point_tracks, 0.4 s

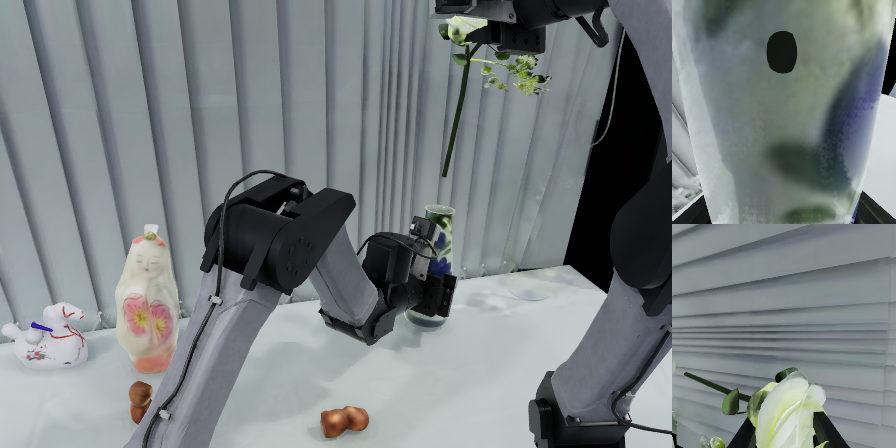R 166 -249 674, -51 -7 86, -3 -99 -10, 33. L 161 89 923, 55 -14 82, 83 25 -51, 81. Camera 560, 0 -90 -43
0: (551.1, -5.2, 0.570)
1: (469.6, 45.3, 0.676)
2: (469.1, 1.3, 0.671)
10: (398.6, 293.9, 0.824)
11: (458.4, 285.4, 0.897)
12: (404.4, 267.8, 0.948)

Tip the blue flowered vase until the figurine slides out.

0: (547.5, 2.3, 0.562)
1: (467.0, 39.9, 0.667)
2: (466.9, 23.2, 0.666)
10: (401.7, 289.5, 0.819)
11: (452.3, 270.1, 0.897)
12: (420.3, 259.9, 0.928)
